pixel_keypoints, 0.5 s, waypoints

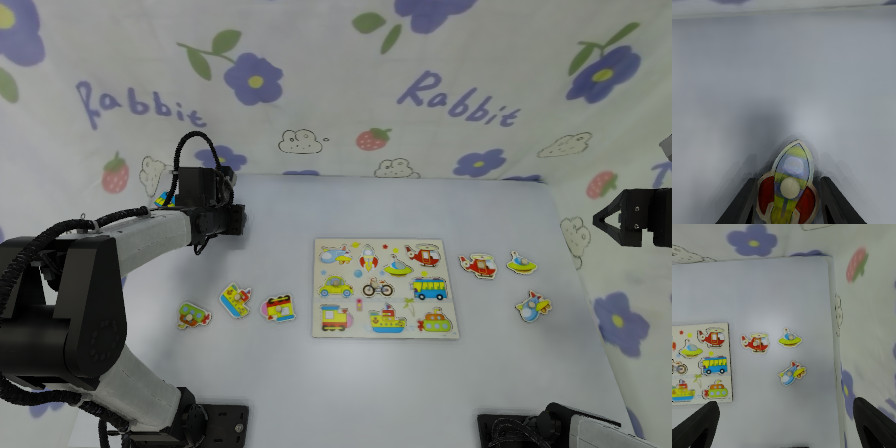R 412 -4 429, 2 1 100, 100 5 -2, 94. L -247 -17 762, 6 -7 100, 99 9 -5, 45. Camera 678, 0 -48 -88

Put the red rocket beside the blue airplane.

R887493500755493500843499500 L376493494402488497394487493
